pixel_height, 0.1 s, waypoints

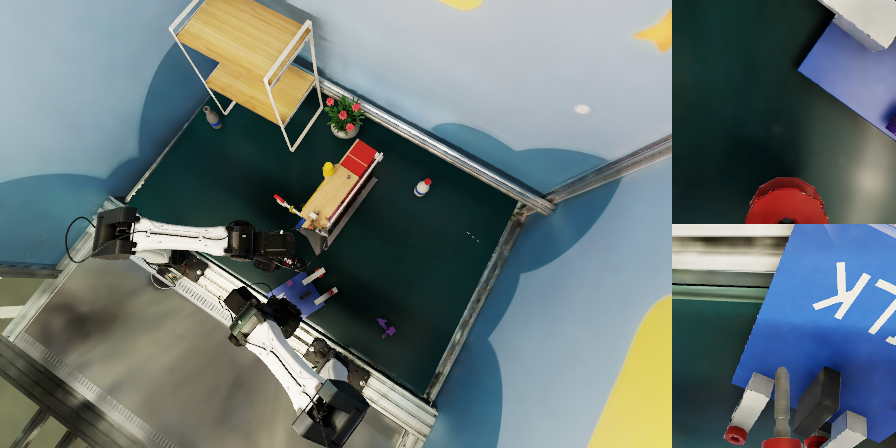R -112 910 -58, 34 93 11, -78 21 59, 14. L -159 956 92, 27 96 -11, -37 -1 -93, 25. Camera 1007, 1 98 21, 100 -1 0

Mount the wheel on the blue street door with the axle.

R295311097500500501486 L290268081497525505475
